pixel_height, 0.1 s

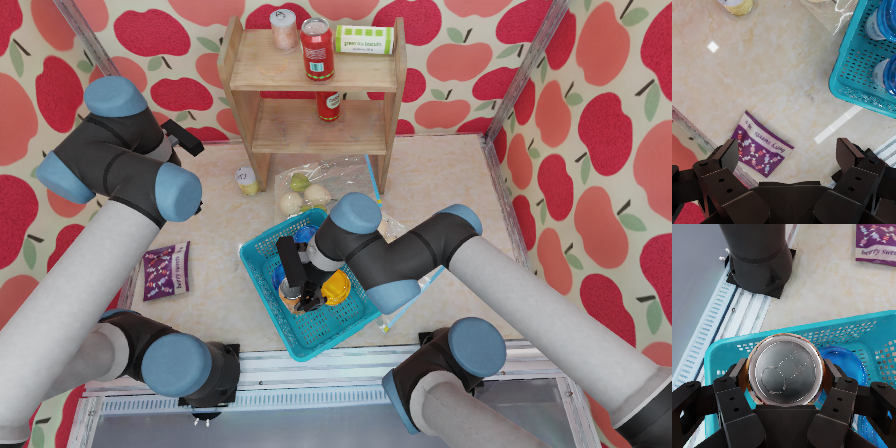R -99 745 234, -45 88 -17, -35 1 94, 63. L -350 668 419, -2 100 -2, 78 1 -63, 85. Camera 967, -1 88 47, 100 1 0

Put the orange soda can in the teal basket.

R300309193500490503489
